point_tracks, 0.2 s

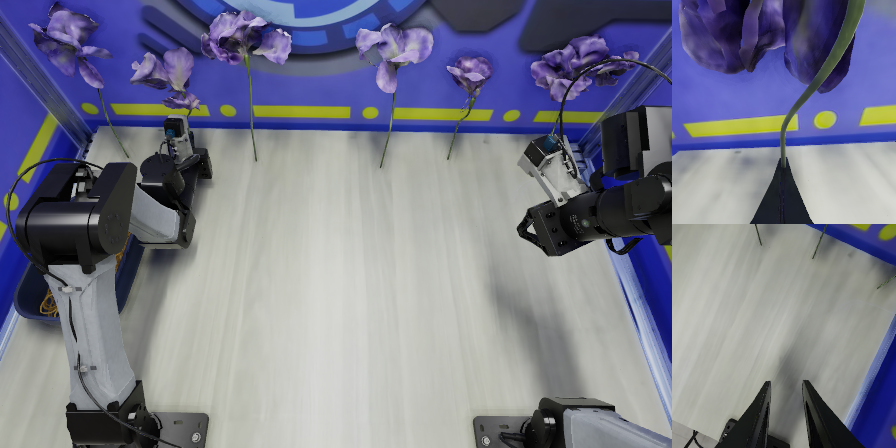R 292 4 578, -16 12 98, 91 -35 20, 33. L -312 -187 841, -4 -84 54, 99 2 10, 0. Camera 702, 0 -50 -87
0: (601.0, 215.1, 0.461)
1: (519.1, 233.3, 0.573)
2: (548.3, 220.5, 0.583)
10: (181.2, 180.6, 0.776)
11: (195.8, 137.4, 0.842)
12: (186.2, 136.9, 0.840)

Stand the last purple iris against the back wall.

0: (601.0, 215.3, 0.461)
1: (518.9, 233.6, 0.573)
2: (548.6, 220.5, 0.584)
10: (181.2, 180.5, 0.776)
11: (201.2, 138.2, 0.845)
12: (181.3, 137.3, 0.841)
